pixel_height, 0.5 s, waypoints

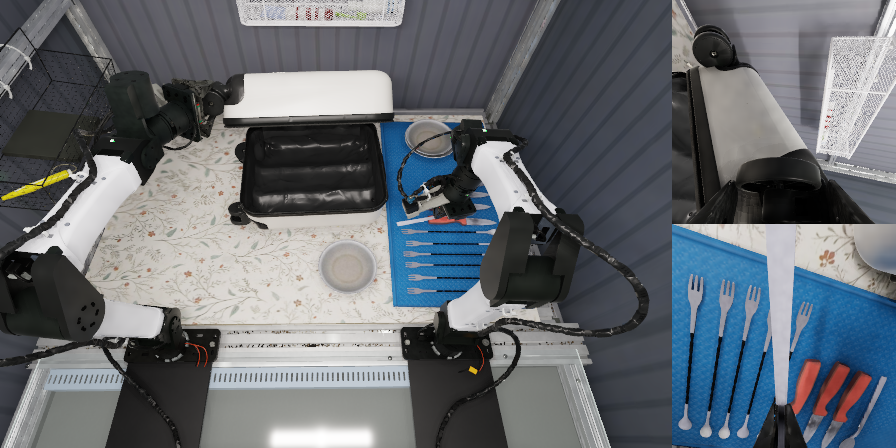R 247 699 448, -11 99 4, -27 -7 96, 6. L -257 500 606, 39 27 88, 11 -96 24, 60. Camera 827, 1 86 52, 100 -1 0

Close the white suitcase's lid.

R451198125499503501494 L214135275499500500459
